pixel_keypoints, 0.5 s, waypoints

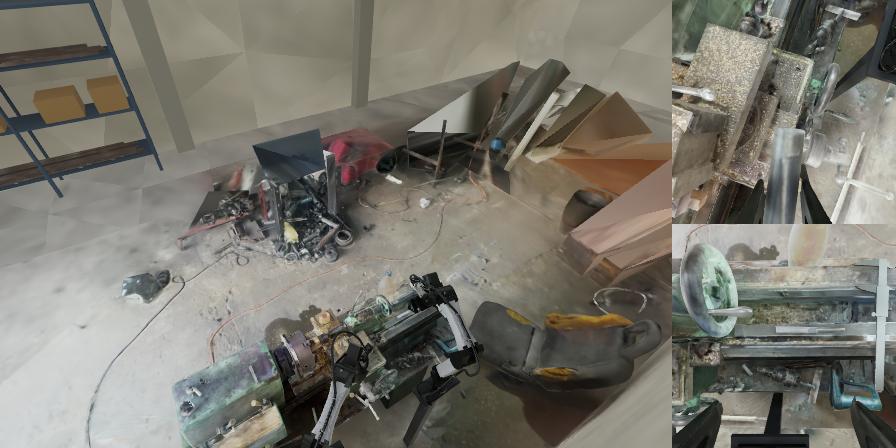R 386 375 1539, -25 38 89, 86 -33 38, 92. L 93 598 1357, 29 32 90, 76 49 -42, 24. Camera 1765, 0 -74 -68

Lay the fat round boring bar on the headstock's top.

R594612500 L472715424478704444473702432
